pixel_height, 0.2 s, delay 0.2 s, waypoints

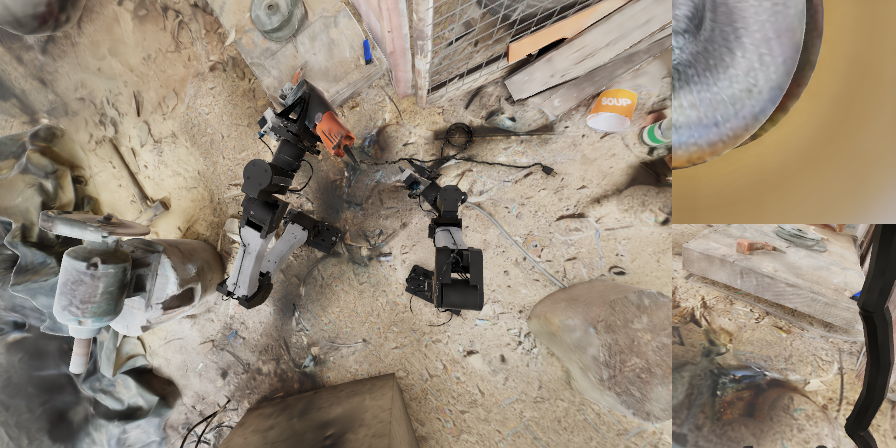R -5 999 149, -65 21 73, 68 -27 68, 28. L -188 653 227, 46 -1 89, -31 -94 15, 55. Camera 1118, -21 98 -2, 98 21 0

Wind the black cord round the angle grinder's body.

R407161126504504500472 L308101495514499493459
